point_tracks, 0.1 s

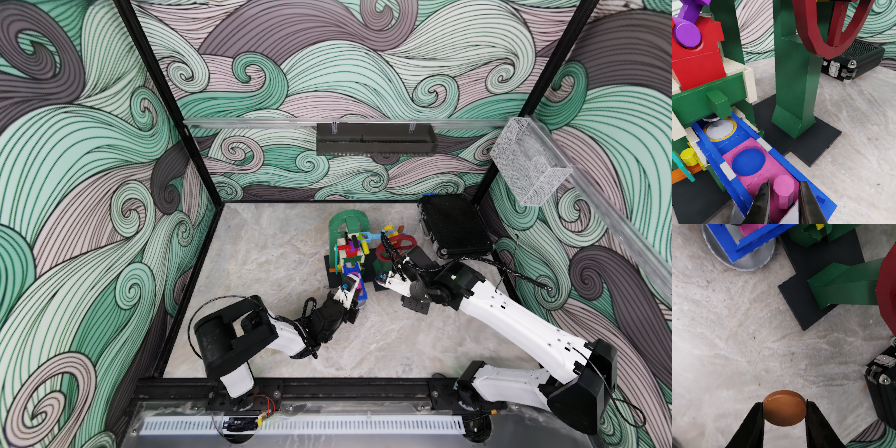R 206 193 775, -6 28 96, 35 -89 29, 29. L 61 205 852, 55 -44 71, 83 43 -36, 20. Camera 887, 0 -64 -76
0: (424.8, 290.4, 0.660)
1: (406.5, 301.0, 0.768)
2: (411.3, 284.2, 0.782)
10: (334.3, 316.4, 0.767)
11: (361.2, 293.4, 0.845)
12: (350.2, 286.7, 0.860)

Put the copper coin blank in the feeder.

0: (424.9, 290.4, 0.660)
1: (408.0, 296.0, 0.772)
2: (409.9, 289.1, 0.778)
10: (334.3, 316.4, 0.767)
11: (363.0, 294.6, 0.843)
12: (348.3, 285.7, 0.862)
